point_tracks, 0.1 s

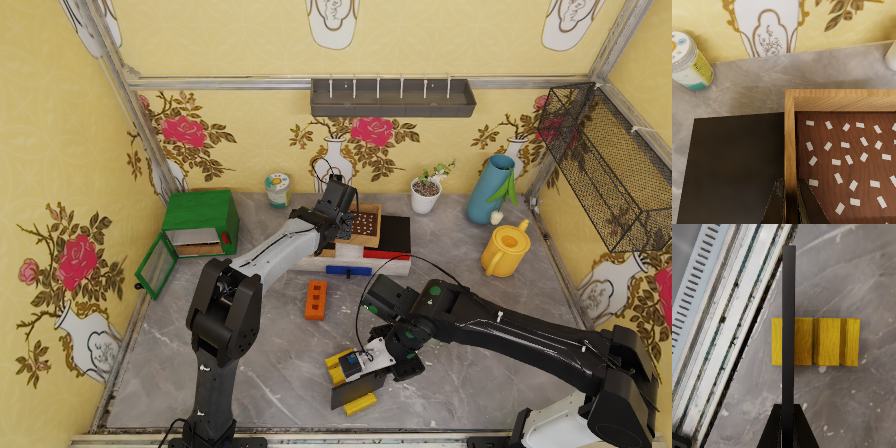R 84 287 735, -32 72 62, -40 -69 60, 6. L -7 -7 964, 7 -8 99, 99 12 -6, 7. Camera 894, 0 -65 -76
0: (405.3, 338.3, 0.661)
1: (382.1, 377.2, 0.727)
2: (375.9, 364.9, 0.743)
10: (329.3, 225.0, 0.845)
11: (338.4, 221.8, 0.963)
12: (328.1, 220.6, 0.965)

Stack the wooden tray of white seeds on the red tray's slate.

0: (405.3, 338.3, 0.661)
1: (381.4, 375.8, 0.729)
2: (376.6, 366.3, 0.741)
10: (348.6, 222.1, 0.829)
11: (354.2, 216.7, 0.947)
12: (346.2, 216.2, 0.948)
